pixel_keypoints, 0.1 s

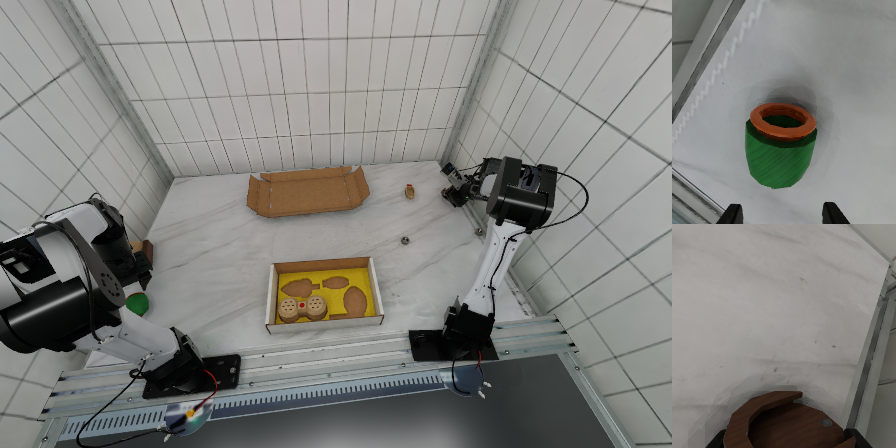R 428 -125 970, -18 -15 97, 75 -66 3, 55. L -506 166 645, -21 75 62, 67 -35 65, 39. Camera 675, 0 -66 -75

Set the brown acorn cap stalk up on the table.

R635451497607458498620442497 L283552499313590503282611495
